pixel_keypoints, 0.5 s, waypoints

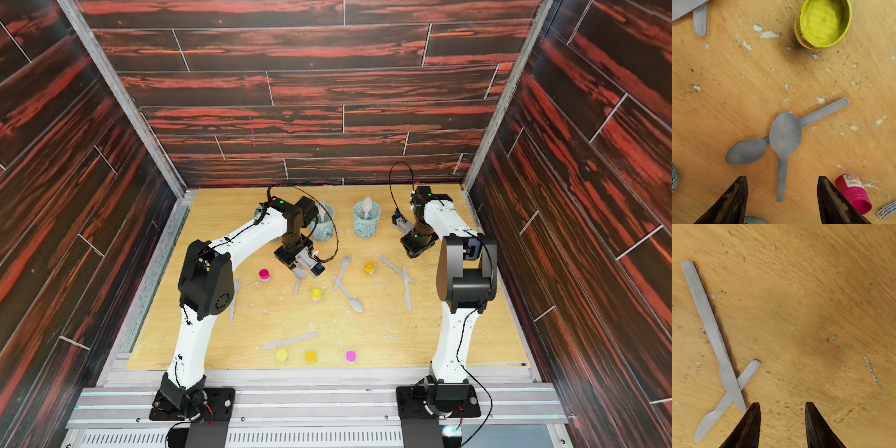R 252 92 963, 2 58 81, 82 -48 32, 32. L -121 122 938, 2 61 79, -65 61 -45, 49. Camera 881, -1 -62 -78

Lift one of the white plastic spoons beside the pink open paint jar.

R588513493575552490585542488 L458529512454573506472550512
